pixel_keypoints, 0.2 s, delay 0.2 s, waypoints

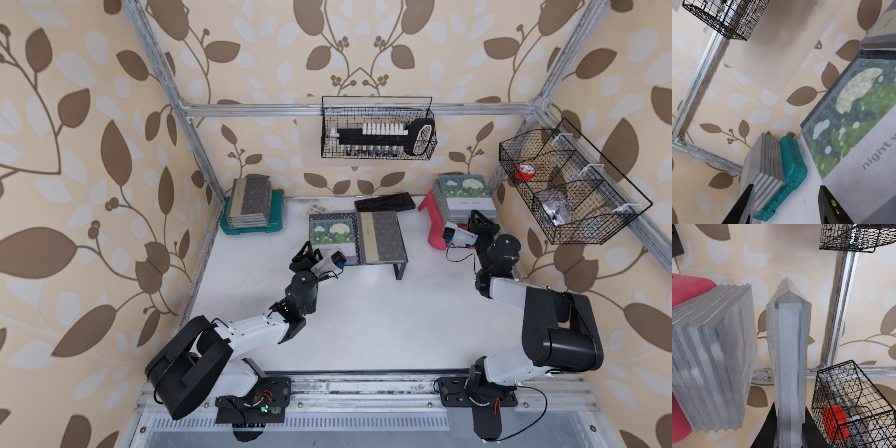R 434 -30 862, 2 -81 59, -4 -59 -81, 12. L -71 72 816, 4 -73 68, 56 58 59, 42. Camera 887, -1 -63 -77

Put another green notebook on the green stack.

R656527549639486544641480556 L516614467516569485508547465
